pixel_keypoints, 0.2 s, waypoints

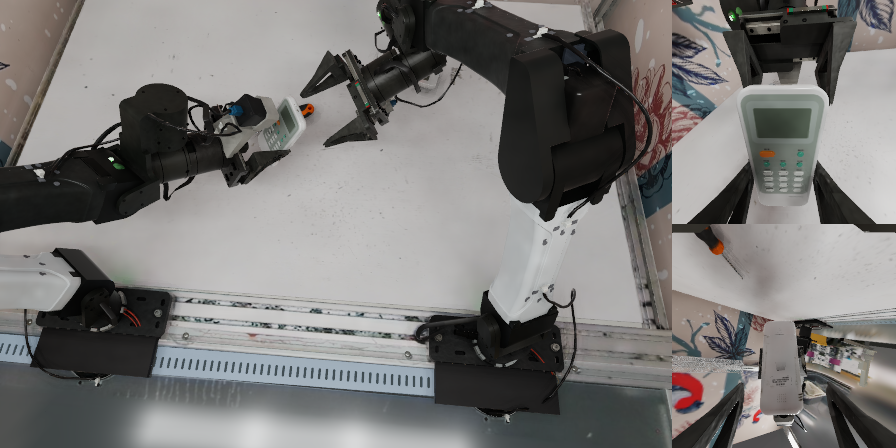R -26 -159 648, -85 43 30, 40 90 -16, 81. L -94 -133 664, 79 -29 54, 41 91 -10, 55. Camera 700, 0 -39 -92

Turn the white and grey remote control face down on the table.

R544277482459297481484384486 L364396503447399504431347502
